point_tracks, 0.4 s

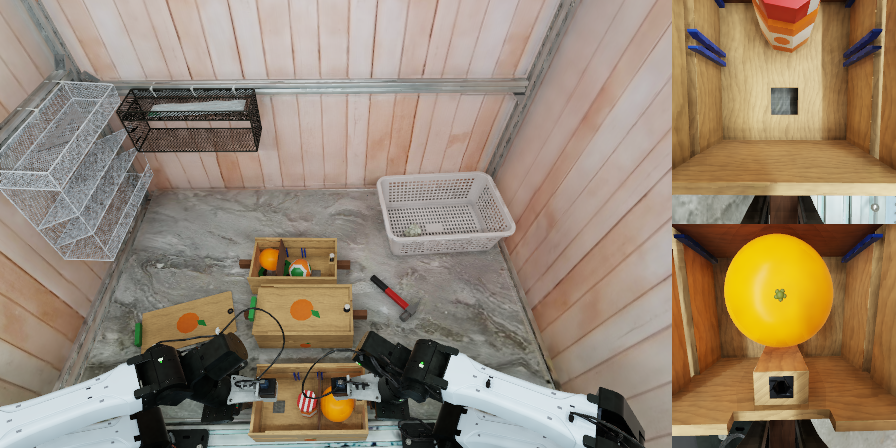R 82 366 745, -26 61 75, -1 -78 63, 16. L -188 370 745, 38 58 72, 1 78 -63, 16. Camera 882, 0 -63 -77
0: (397.6, 384.1, 0.655)
1: (375.9, 409.4, 0.733)
2: (374.6, 390.6, 0.756)
10: (209.5, 387.1, 0.659)
11: (244.6, 411.1, 0.734)
12: (247.2, 392.3, 0.757)

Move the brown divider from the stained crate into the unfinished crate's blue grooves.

0: (386.9, 362.0, 0.675)
1: (366.2, 385.1, 0.758)
2: (365.7, 375.3, 0.771)
10: (205.2, 362.3, 0.680)
11: (240.4, 384.9, 0.759)
12: (242.2, 375.1, 0.771)
